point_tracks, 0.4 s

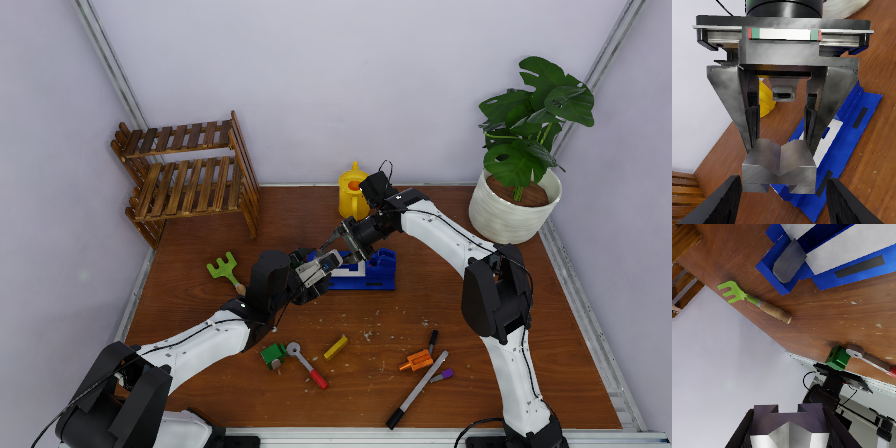R -14 71 879, -80 49 35, 53 85 1, 44. L -38 90 852, 53 -33 78, 53 85 0, 62. Camera 882, -1 -63 -78
0: (372.6, 229.3, 0.836)
1: (322.7, 242.9, 0.878)
2: (337.2, 266.0, 0.879)
10: (285.3, 288.5, 0.758)
11: (328.6, 279.1, 0.852)
12: (309.5, 248.4, 0.852)

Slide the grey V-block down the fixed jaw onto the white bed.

0: (372.7, 229.4, 0.836)
1: (327.7, 250.9, 0.878)
2: (332.3, 258.2, 0.879)
10: (288.4, 283.3, 0.761)
11: (332.0, 273.8, 0.853)
12: (313.1, 243.5, 0.853)
